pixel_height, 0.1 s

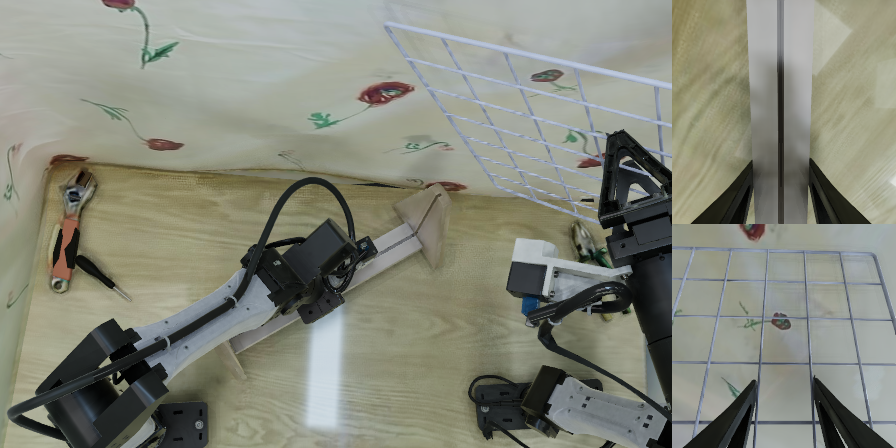R 233 487 172, -14 17 98, -48 -88 8, 55. L -22 1017 150, 25 96 10, 50 -4 -86, 50. Camera 1063, 0 97 24, 100 0 0

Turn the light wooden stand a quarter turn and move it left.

R626163576500500500459 L308285064508471497458
